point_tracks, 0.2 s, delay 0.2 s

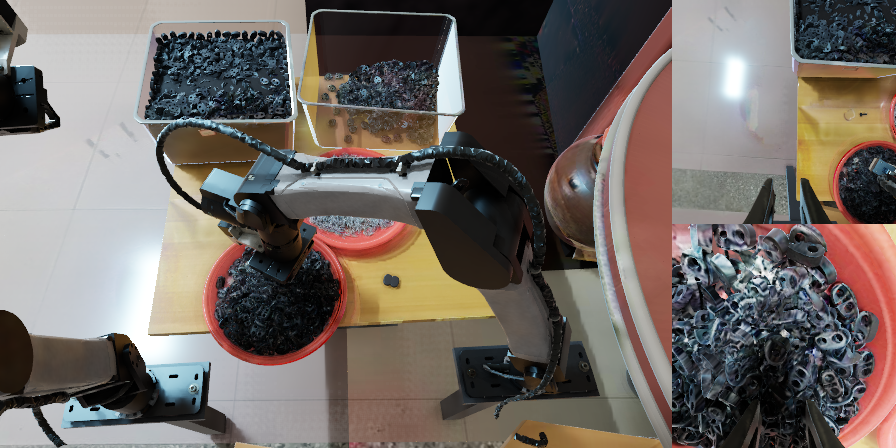R -79 76 726, 1 50 87, 46 -77 44, 32. L -364 -128 535, -2 3 100, 100 -8 2, 20. Camera 714, 0 -50 -87
0: (280.6, 235.4, 0.621)
1: (281.2, 281.9, 0.714)
2: (296.9, 256.7, 0.737)
10: (-38.9, 87.4, 0.415)
11: (59.3, 119.5, 0.535)
12: (26.8, 121.8, 0.534)

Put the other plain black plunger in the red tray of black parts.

0: (290.8, 225.1, 0.599)
1: (286.5, 274.9, 0.692)
2: (304.6, 246.6, 0.717)
10: (-38.8, 87.6, 0.415)
11: (59.7, 119.4, 0.535)
12: (26.7, 121.7, 0.534)
